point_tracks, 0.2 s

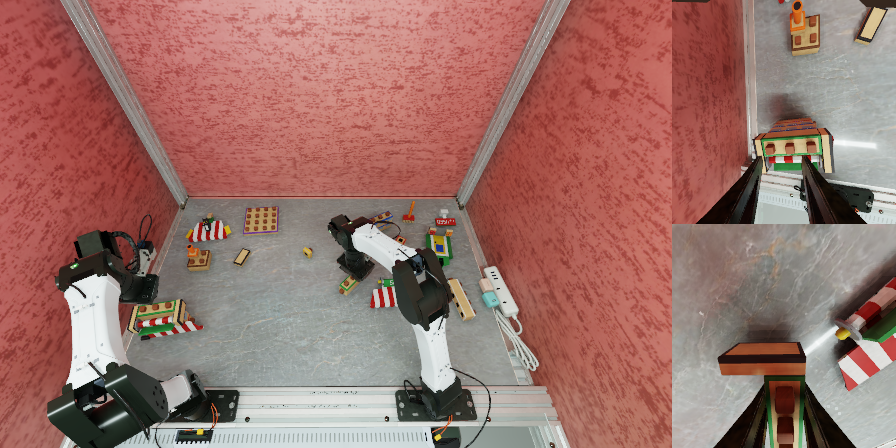R 67 168 961, 10 60 79, 74 49 -46, 31. L -483 176 754, -18 37 91, 98 9 16, 41. Camera 893, 1 -63 -77
0: (354.9, 256.9, 0.866)
1: (350.6, 271.5, 0.973)
2: (362.8, 280.4, 0.949)
10: (123.5, 284.7, 0.644)
11: (158.6, 293.9, 0.758)
12: (132.6, 292.6, 0.749)

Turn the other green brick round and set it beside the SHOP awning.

0: (356.6, 255.3, 0.854)
1: (354.6, 268.1, 0.963)
2: (363.0, 275.7, 0.946)
10: (123.4, 284.6, 0.644)
11: (158.4, 293.9, 0.758)
12: (132.9, 292.6, 0.749)
